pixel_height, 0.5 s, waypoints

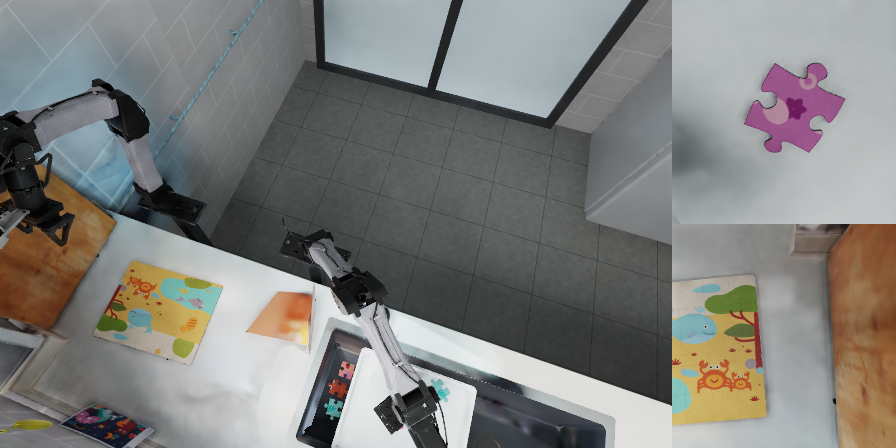R -669 823 365, -15 88 -44, -94 2 35, 92. L 156 1096 15, 0 100 1, -79 0 -61, 73. Camera 1323, 0 90 43, 100 0 0

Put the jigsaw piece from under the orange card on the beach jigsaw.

R044235500 L399410186500543500501
